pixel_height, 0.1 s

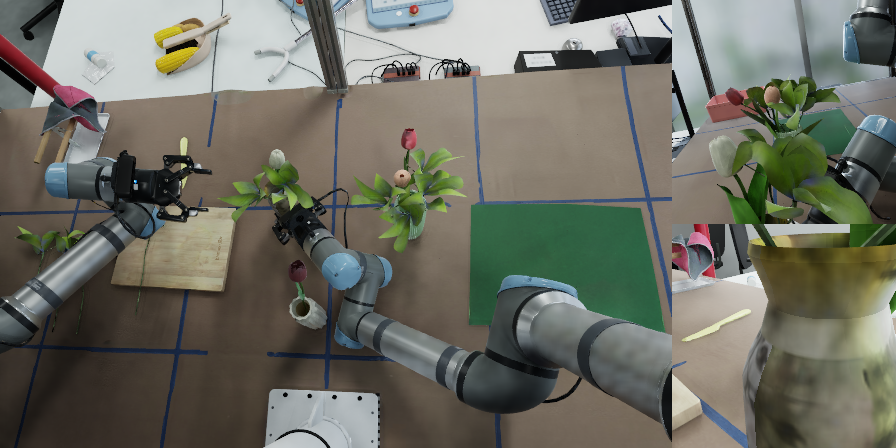R -287 1036 424, -55 45 71, 79 0 61, 70. L -407 818 385, 95 30 -2, -7 18 -98, 83. Camera 1093, -14 93 33, 99 15 0

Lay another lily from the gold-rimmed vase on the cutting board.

R288208057500500500459 L223191271500501497499
